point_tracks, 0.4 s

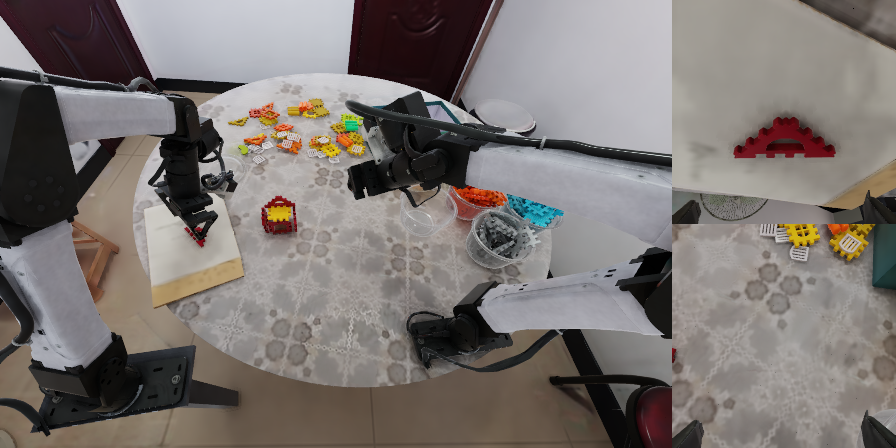R 75 -97 574, -30 -4 95, 91 -30 27, 90. L -333 -2 593, -26 74 62, 75 56 -36, 91. Camera 563, 8 -58 -81
0: (399.1, 171.2, 0.460)
1: (347.4, 186.0, 0.559)
2: (392.0, 173.1, 0.589)
10: (182.7, 177.4, 0.519)
11: (202.1, 237.1, 0.573)
12: (175.2, 209.6, 0.613)

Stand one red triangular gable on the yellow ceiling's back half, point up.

0: (401.2, 166.4, 0.451)
1: (347.0, 180.3, 0.548)
2: (392.7, 167.9, 0.580)
10: (182.8, 178.0, 0.519)
11: (202.6, 237.7, 0.572)
12: (175.7, 210.1, 0.613)
